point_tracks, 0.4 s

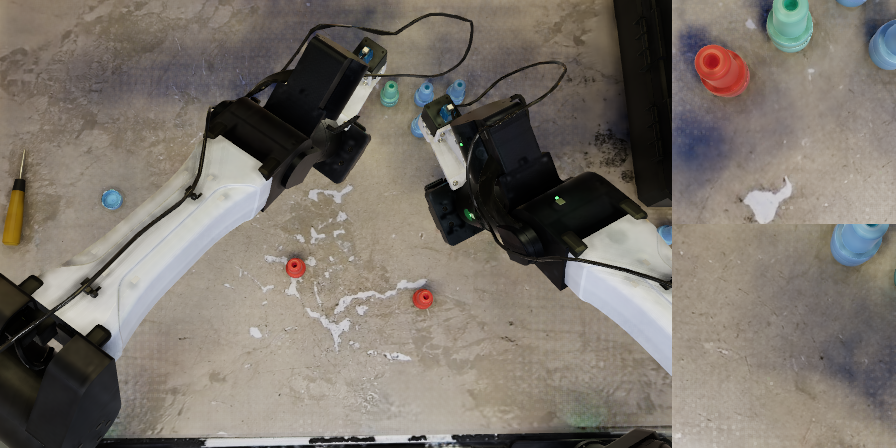R 137 -38 690, -19 -14 97, 89 -45 11, 39. L 5 -115 710, 29 -19 94, 80 59 -12, 25. Camera 752, 1 -21 -98
0: (494.5, 202.9, 0.574)
1: (427.8, 203.4, 0.687)
2: (470.1, 181.7, 0.693)
10: (307.4, 137.0, 0.597)
11: (354.0, 142.3, 0.707)
12: (325.6, 122.0, 0.712)

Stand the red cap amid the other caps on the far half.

0: (505.7, 258.8, 0.549)
1: (431.2, 247.4, 0.661)
2: (473.9, 221.8, 0.668)
10: (343.2, 116.4, 0.605)
11: (378.8, 124.8, 0.716)
12: (357.1, 109.1, 0.720)
